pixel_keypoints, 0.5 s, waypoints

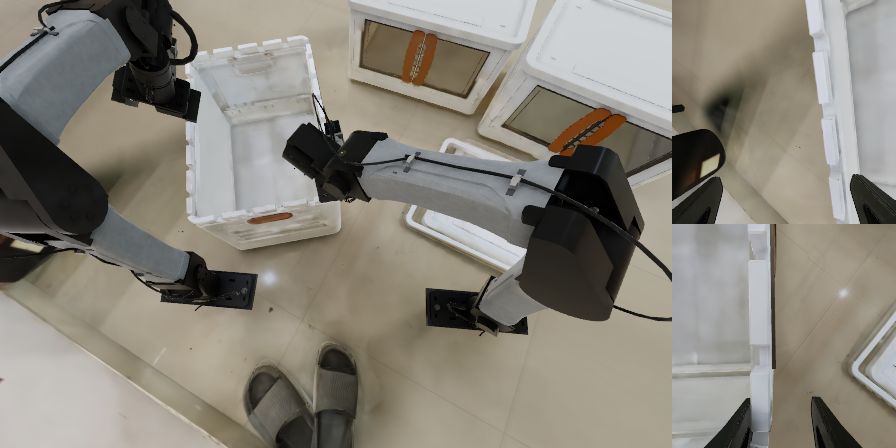R 14 -93 592, 2 -14 99, 98 -19 -5, 41. L -372 -247 570, -45 6 89, 89 13 44, 92. Camera 821, -3 -30 -95

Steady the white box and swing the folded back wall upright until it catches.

R503417410485421423516413429 L321272476362329482300305486
